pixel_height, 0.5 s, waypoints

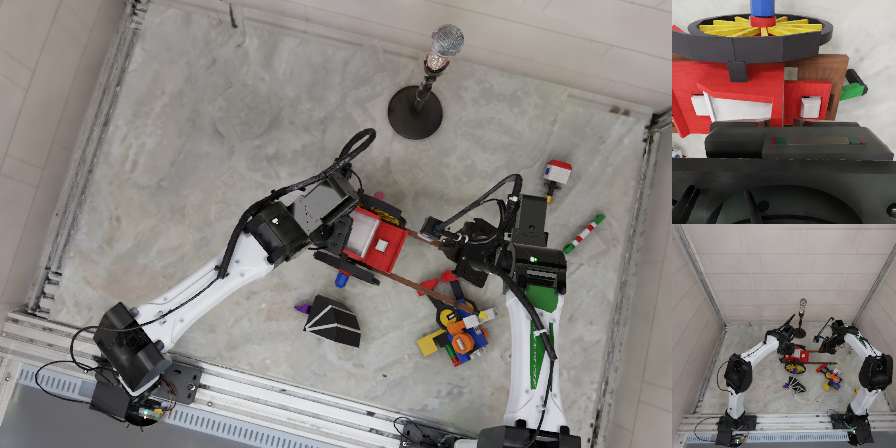R 199 984 89, -45 87 20, -42 0 -91, 10. L 3 988 128, 35 93 13, -88 28 38, 15. Camera 1139, 0 99 13, 100 0 0

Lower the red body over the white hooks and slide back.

R450248154500501499490 L328226133497500508499
